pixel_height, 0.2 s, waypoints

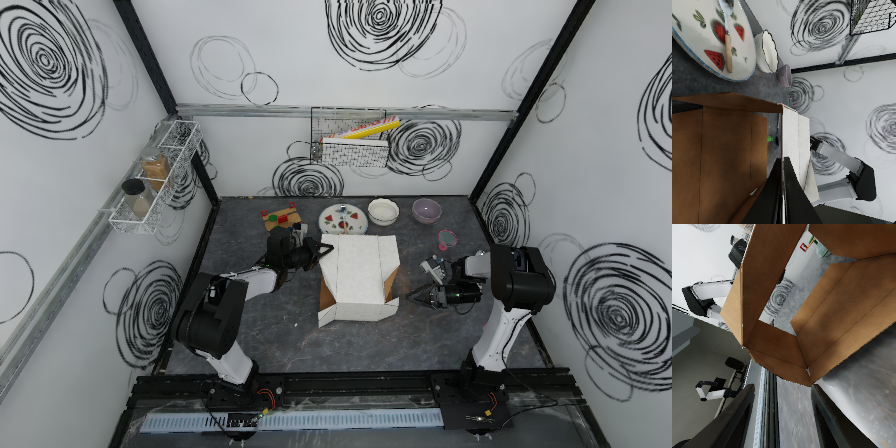R 243 782 368, -99 14 -3, 10 85 51, 58. L -6 729 507, 84 27 48, 31 -95 1, 3. Camera 884, 2 77 64, 100 -2 0

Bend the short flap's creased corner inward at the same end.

R412301106508492499501 L329248155500500500497
